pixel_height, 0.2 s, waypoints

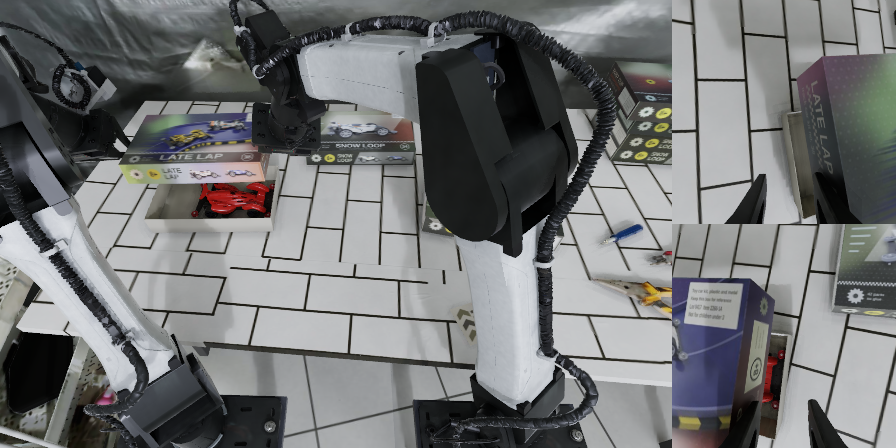R -102 421 513, -26 86 45, 97 23 12, 34. L -378 426 516, 29 84 46, 96 -25 -15, 34. Camera 549, -2 77 63, 100 2 0

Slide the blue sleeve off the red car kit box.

R260132161501488513500 L142146138490504486501
